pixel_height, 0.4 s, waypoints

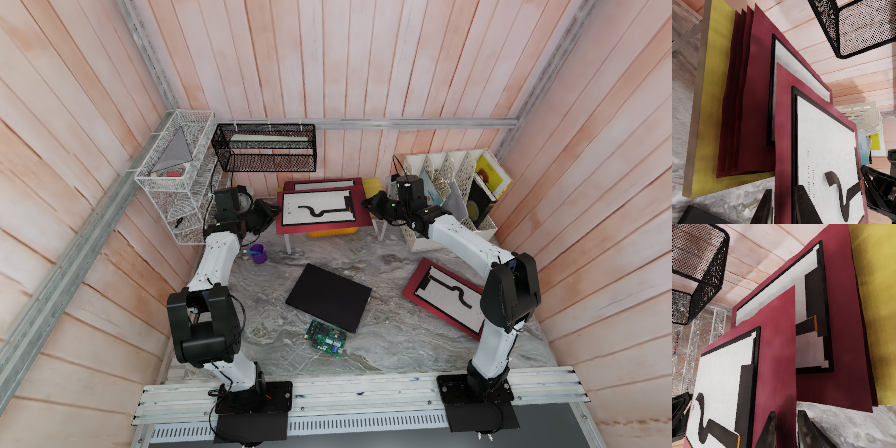R 108 648 603, -65 47 60, 63 77 7, 13. L -173 647 568, 54 45 71, 56 -82 10, 14. Camera 896, 1 78 63, 100 -2 0

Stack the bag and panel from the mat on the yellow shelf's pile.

R365196234499498502498 L283201235502501501497
